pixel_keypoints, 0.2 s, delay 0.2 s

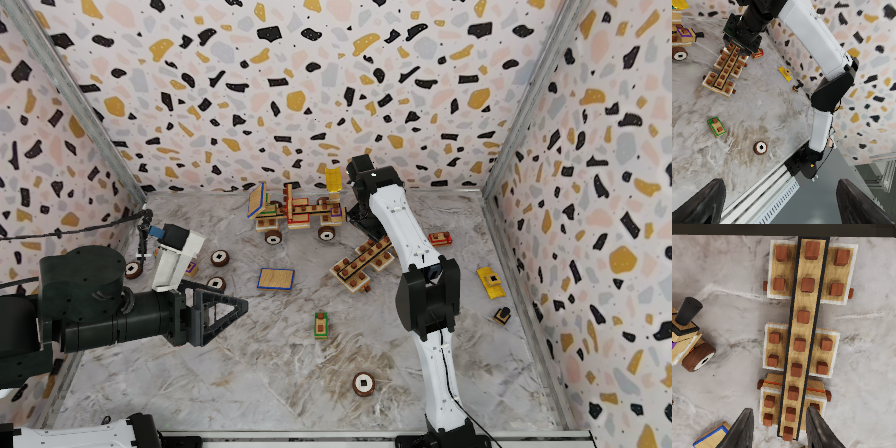R 89 21 956, 6 41 91, 73 60 -32, 38. L -157 111 536, 77 -2 64, 64 5 -76, 77. Camera 907, -3 -63 -77

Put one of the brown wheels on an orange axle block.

R535489531530514524543531522 L300637500408627496378605503
